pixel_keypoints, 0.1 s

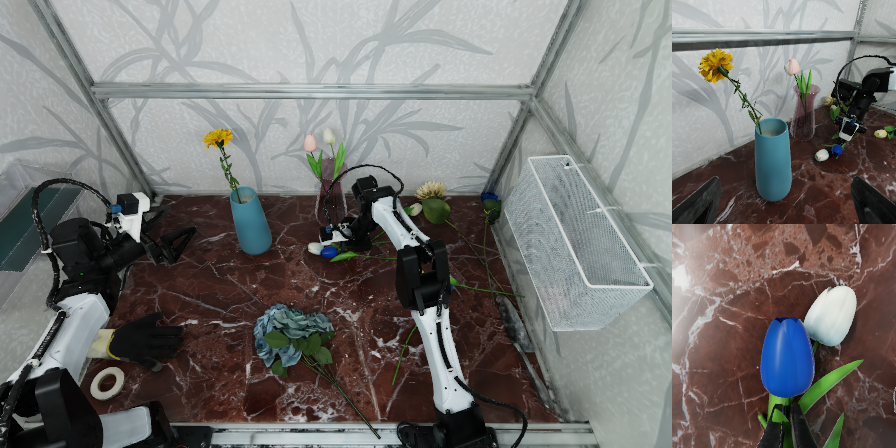R 22 73 1038, -46 57 69, -27 -82 50, 2. L -344 -7 766, 65 -52 56, 76 49 -43, 94. Camera 885, 0 -64 -77

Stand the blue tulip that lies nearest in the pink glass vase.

R529491445508531452507524448 L289542500359516498327476502
